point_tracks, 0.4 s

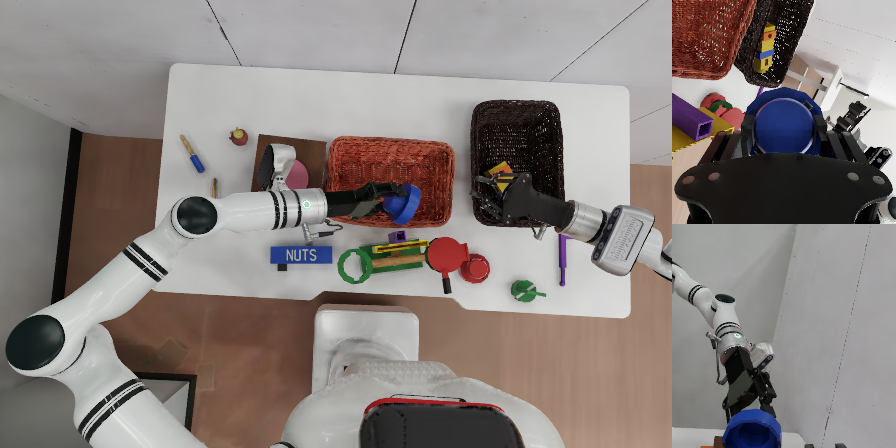R 242 -60 627, -93 -35 11, 33 -93 -15, 19. L 93 -43 663, 87 -10 47, 39 -45 -81, 47. Camera 955, -1 -8 -100
0: (554.0, 212.6, 0.613)
1: (477.4, 198.8, 0.630)
2: (486.6, 176.4, 0.624)
10: (328.6, 204.8, 0.606)
11: (399.2, 189.7, 0.635)
12: (379.9, 208.9, 0.690)

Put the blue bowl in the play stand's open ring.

0: (551.1, 211.4, 0.613)
1: (475.0, 196.6, 0.629)
2: (484.1, 175.1, 0.622)
10: (341.1, 197.6, 0.595)
11: (407.6, 189.0, 0.635)
12: (401.5, 196.4, 0.653)
